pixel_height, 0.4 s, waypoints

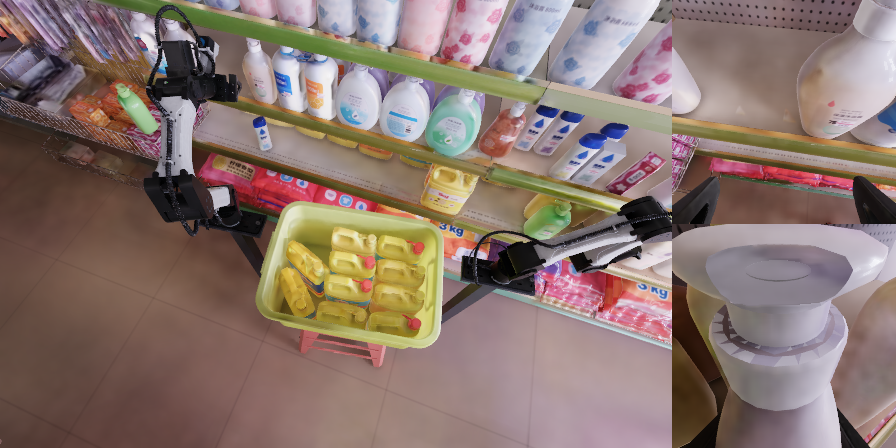R 930 959 457, 76 27 59, 61 0 -79, 63. L -321 624 773, 18 57 80, 98 -2 -20, 94. Camera 1077, 0 89 46, 100 0 0

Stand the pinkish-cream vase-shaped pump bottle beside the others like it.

R620232135500488493459 L223084453
